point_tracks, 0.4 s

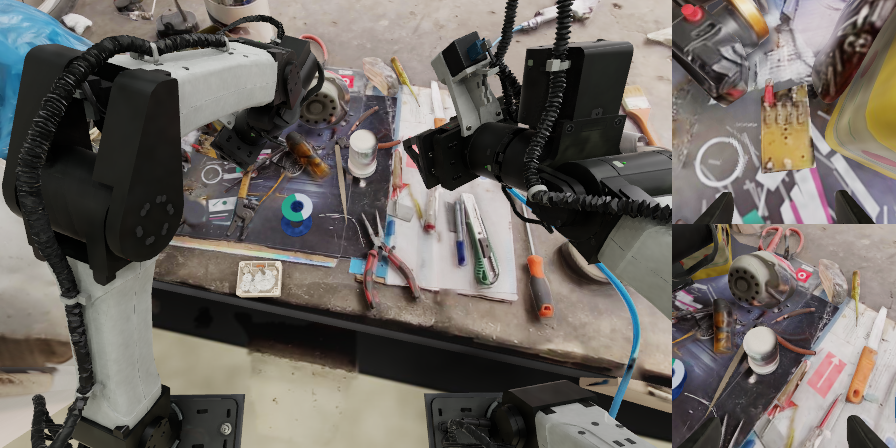R 128 -117 463, -38 -38 85, 88 -44 19, 71. L -185 -143 628, -59 8 80, 38 -85 37, 58. Camera 558, 0 -41 -91
0: (505.3, 154.3, 0.362)
1: (404.3, 148.7, 0.455)
2: (462.1, 121.2, 0.472)
10: (259.7, 121.8, 0.532)
11: (241.8, 126.5, 0.642)
12: (220.1, 160.4, 0.613)

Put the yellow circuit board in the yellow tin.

0: (505.3, 154.2, 0.362)
1: (404.3, 148.6, 0.455)
2: (462.0, 121.1, 0.472)
10: (258.6, 121.5, 0.528)
11: (240.8, 126.8, 0.639)
12: (218.9, 160.9, 0.609)
